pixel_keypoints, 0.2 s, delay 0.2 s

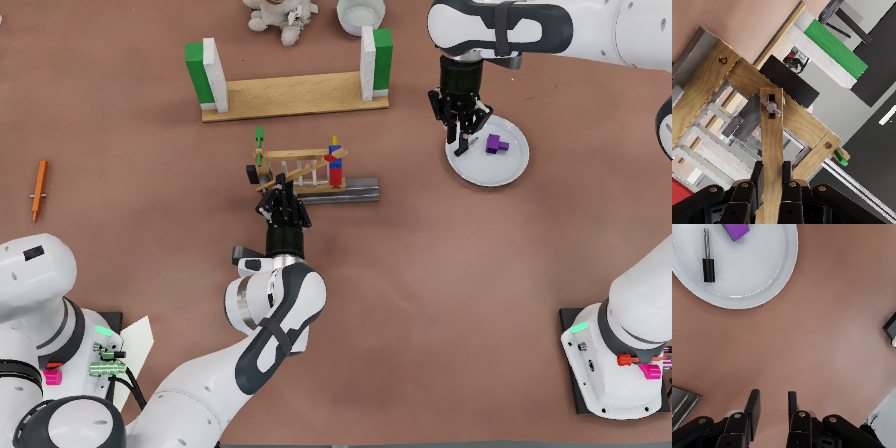R 234 -163 1204, 8 78 62, 66 43 -62, 27. L -104 -84 1261, -4 -91 42, -66 -29 -70, 18. Camera 1232, -1 -41 -91

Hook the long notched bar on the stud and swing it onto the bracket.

R624289500610367502631381499 L455523511452440515456447507
